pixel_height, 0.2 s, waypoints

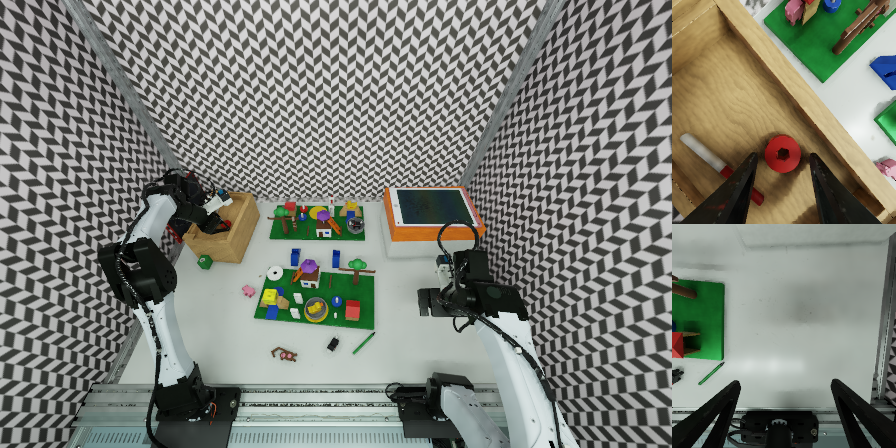R 267 640 255, 0 94 35, 100 0 0, 90. L -413 677 562, 37 87 33, 69 -1 -72, 52. Camera 795, -1 77 64, 100 1 0

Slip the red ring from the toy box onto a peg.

R438303155499500500499 L224223120500501501501
